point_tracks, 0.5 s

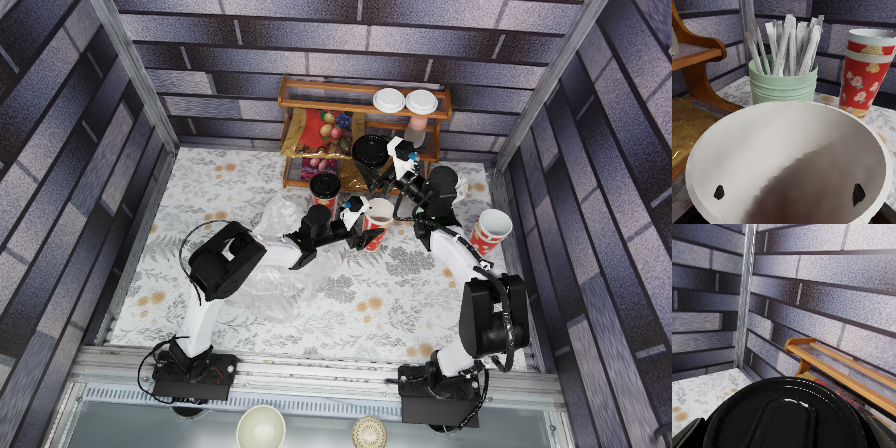R 85 -165 852, -73 -65 21, 68 -69 25, 90. L 102 -11 1009, 91 -26 33, 40 77 -50, 77. Camera 1002, 2 -53 -85
0: (412.6, 185.2, 0.827)
1: (356.9, 168.5, 0.839)
2: (387.6, 138.2, 0.866)
10: (333.4, 231.6, 0.970)
11: (381.2, 233.8, 0.985)
12: (365.3, 206.9, 1.034)

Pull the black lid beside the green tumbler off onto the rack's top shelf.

0: (395.4, 165.0, 0.858)
1: (347.6, 140.9, 0.888)
2: (383.3, 120.5, 0.910)
10: (343.8, 230.1, 0.975)
11: (390.7, 226.6, 0.992)
12: (372.3, 200.9, 1.032)
